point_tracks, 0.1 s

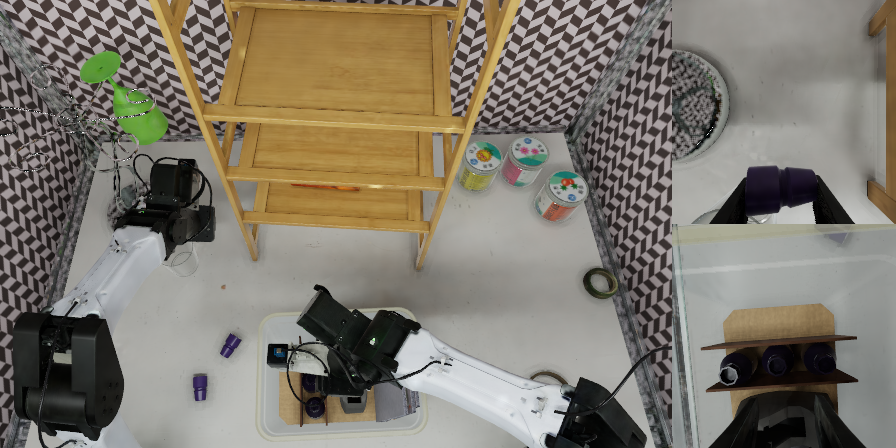R -20 242 814, -35 42 83, 0 -89 45, 42. L -273 -6 962, -4 -6 100, 100 2 4, 44. Camera 941, -1 -47 -88
0: (351.7, 355.8, 0.714)
1: (323.8, 389.8, 0.800)
2: (324.4, 351.4, 0.828)
10: (179.8, 224.6, 0.843)
11: (212.9, 221.3, 0.964)
12: (180.1, 220.6, 0.961)

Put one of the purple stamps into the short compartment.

0: (370.5, 346.7, 0.703)
1: (339.2, 379.1, 0.792)
2: (343.3, 341.2, 0.820)
10: (176.1, 243.3, 0.809)
11: (214.4, 239.5, 0.928)
12: (183.6, 233.5, 0.930)
